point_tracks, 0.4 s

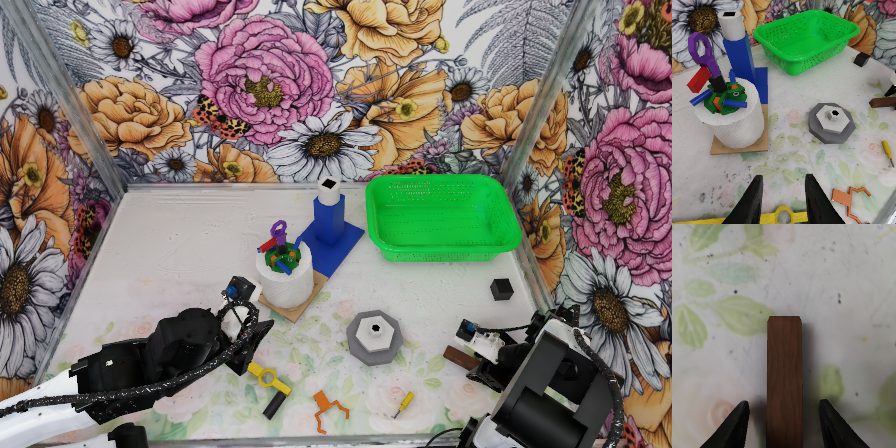R 298 300 870, -41 37 83, 52 -65 55, 51. L -130 166 704, 53 -21 82, 79 45 -40, 31. Camera 876, 0 -65 -76
0: (520.3, 359.8, 0.770)
1: (470.2, 379.4, 0.850)
2: (481.4, 351.3, 0.889)
10: (205.1, 352.6, 0.606)
11: (271.3, 328.3, 0.694)
12: (250.2, 312.2, 0.714)

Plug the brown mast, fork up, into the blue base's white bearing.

0: (517.8, 359.3, 0.775)
1: (468.2, 379.0, 0.855)
2: (479.4, 350.9, 0.894)
10: (205.0, 352.5, 0.606)
11: (271.3, 328.3, 0.694)
12: (250.0, 312.1, 0.714)
